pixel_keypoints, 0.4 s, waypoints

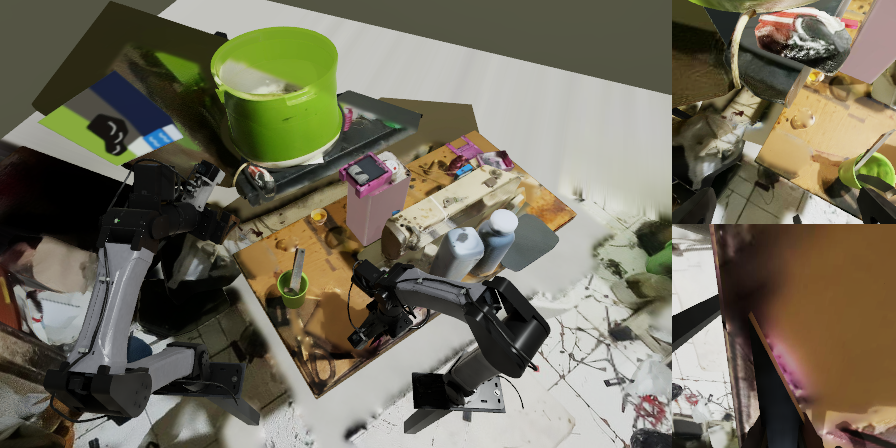R 130 264 983, 4 58 81, -59 -64 49, 18. L -258 -24 839, 35 -11 93, 87 42 -28, 92. Camera 993, 0 -56 -83

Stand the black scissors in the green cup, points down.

R531640390541647424536637413 L358495510421532442407489488
